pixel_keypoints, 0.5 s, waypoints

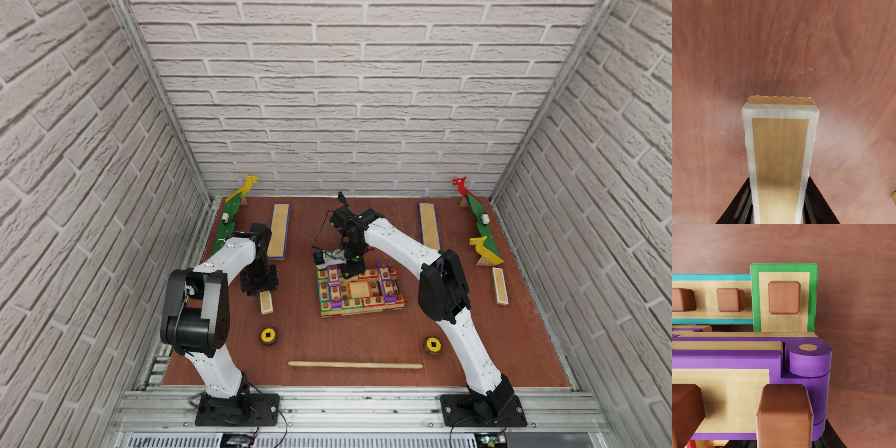R 31 151 953, -20 65 74, -12 -76 64, 31. L -215 206 917, 0 66 76, 97 -18 16, 31. Camera 903, 0 -63 -78

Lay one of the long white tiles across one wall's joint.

R519540503511576516510568494 L422568498433597498426599503
